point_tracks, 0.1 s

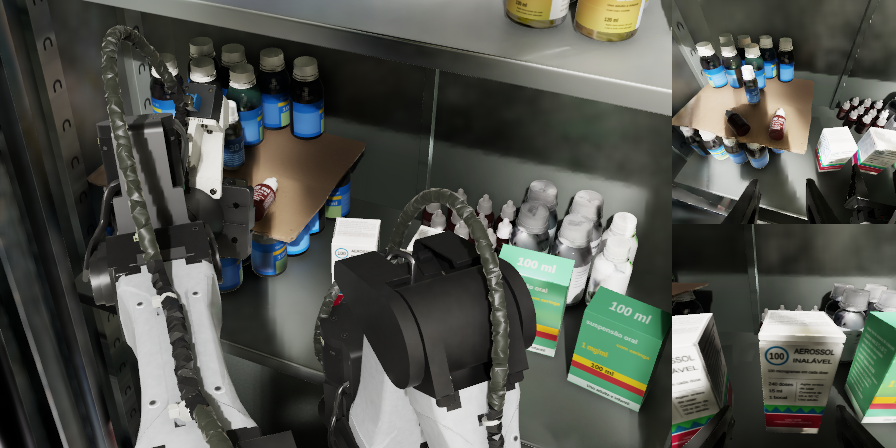R 83 86 940, 39 -51 77, 92 22 -32, 72. L -108 -28 807, 19 -26 95, 98 12 -16, 35. Camera 709, 0 -79 -62
0: (372.0, 368.9, 0.848)
1: (371.8, 290.6, 0.955)
2: (449.5, 310.8, 0.925)
10: (179.4, 228.0, 0.694)
11: (251.8, 197.8, 0.803)
12: (197.5, 191.5, 0.812)

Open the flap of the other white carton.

0: (373.5, 360.6, 0.843)
1: (374.5, 280.0, 0.947)
2: (452.4, 302.1, 0.918)
10: (179.6, 228.0, 0.694)
11: (252.1, 197.6, 0.803)
12: (197.6, 191.4, 0.812)
